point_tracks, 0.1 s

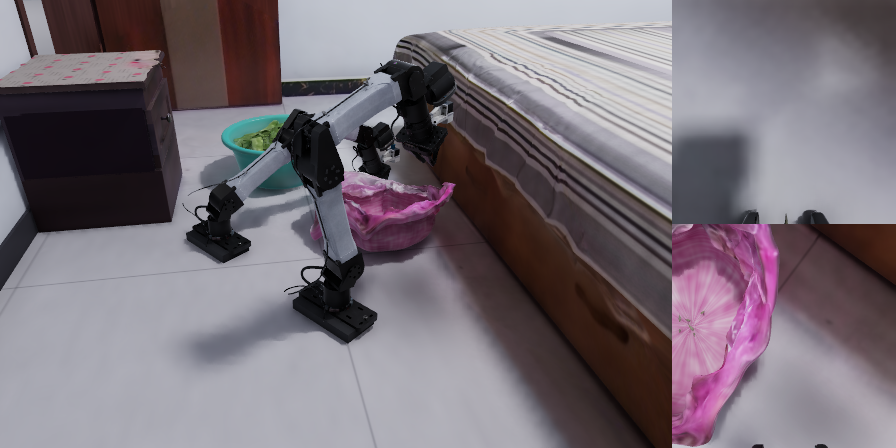R 218 -152 1208, 32 58 75, 73 35 -58, 23. L 159 -135 1797, 33 65 69, 64 38 -67, 24. Camera 797, 0 -87 -50
0: (418.2, 122.6, 1.118)
1: (420.7, 157.1, 1.220)
2: (436.0, 162.2, 1.195)
10: (371.6, 160.7, 1.715)
11: (385.6, 187.7, 1.782)
12: (376.9, 183.6, 1.812)

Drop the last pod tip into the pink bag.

0: (418.2, 122.6, 1.118)
1: (420.6, 157.0, 1.220)
2: (436.0, 162.2, 1.195)
10: (371.2, 161.4, 1.714)
11: (384.0, 188.8, 1.783)
12: (376.3, 185.1, 1.808)
